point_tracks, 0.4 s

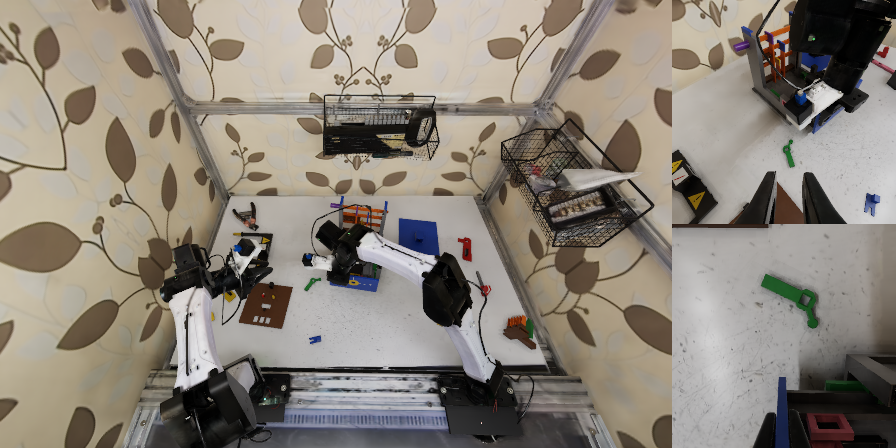R -7 177 897, -24 58 78, 17 -77 62, 6. L -187 117 740, 71 -17 68, 62 61 -50, 20. Camera 889, -1 -63 -78
0: (343.5, 261.1, 0.803)
1: (333.2, 282.3, 0.889)
2: (334.6, 275.2, 0.905)
10: (221.0, 281.6, 0.658)
11: (269.4, 272.9, 0.730)
12: (262.1, 262.8, 0.750)

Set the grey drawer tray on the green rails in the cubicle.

0: (343.5, 261.1, 0.803)
1: (333.0, 283.9, 0.885)
2: (334.9, 273.8, 0.908)
10: (221.0, 281.5, 0.658)
11: (269.5, 273.0, 0.730)
12: (262.1, 262.6, 0.750)
